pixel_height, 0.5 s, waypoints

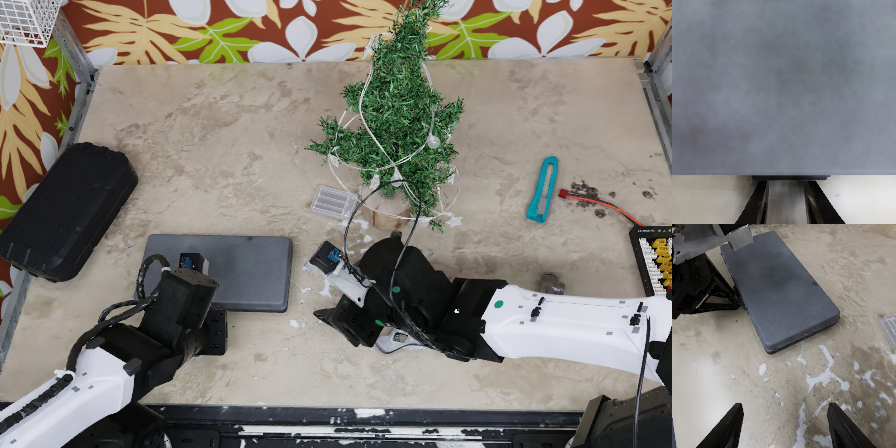R -38 754 321, -68 63 38, 49 1 87, 60. L -238 838 324, 3 84 55, 100 0 -6, 22. Camera 853, -4 86 51, 100 4 0

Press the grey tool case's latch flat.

R333297099500500500501 L188339060503497504547
